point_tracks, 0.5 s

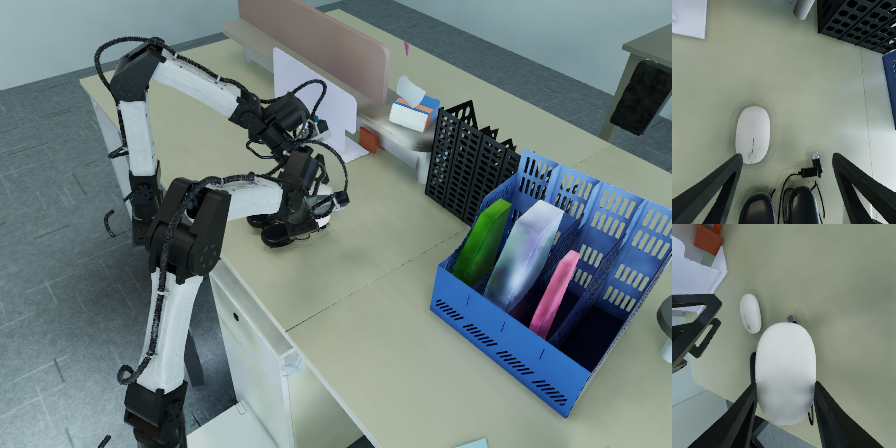R -75 -14 1234, 10 16 98, 29 94 -18, 55. L -54 -122 1345, 59 54 60, 55 28 -79, 93. Camera 911, 0 -75 -67
0: (294.0, 208.2, 1.116)
1: (298.9, 202.8, 1.241)
2: (308.0, 233.3, 1.227)
10: (283.5, 145.2, 1.273)
11: (326.5, 180.2, 1.301)
12: (303.1, 171.0, 1.389)

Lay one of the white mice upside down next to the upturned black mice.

0: (280.8, 210.9, 1.121)
1: (293.3, 238.4, 1.224)
2: (301.4, 247.2, 1.204)
10: (280.8, 153.4, 1.280)
11: (316.4, 190.7, 1.339)
12: (293.4, 168.2, 1.410)
